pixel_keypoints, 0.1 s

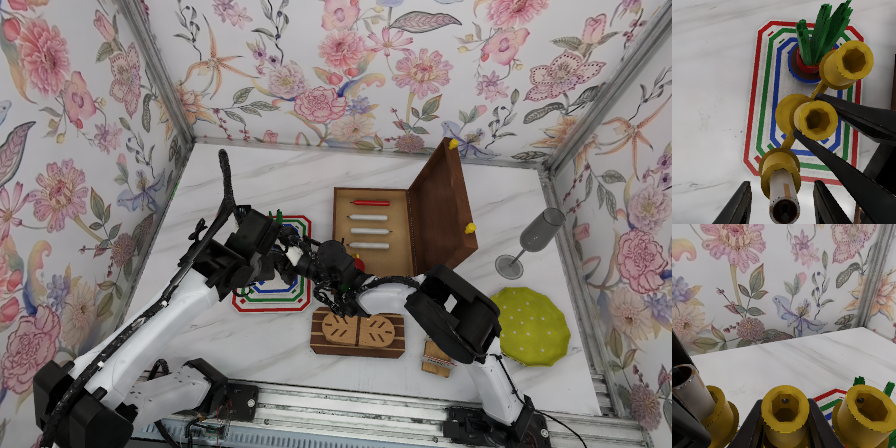R -158 52 851, -91 -34 26, 42 -77 48, 27. L -179 81 803, -11 3 99, 99 -8 11, 41. Camera 899, 2 -54 -84

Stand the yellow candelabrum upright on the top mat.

R479571512430554526437537518 L409565504433556504401560503
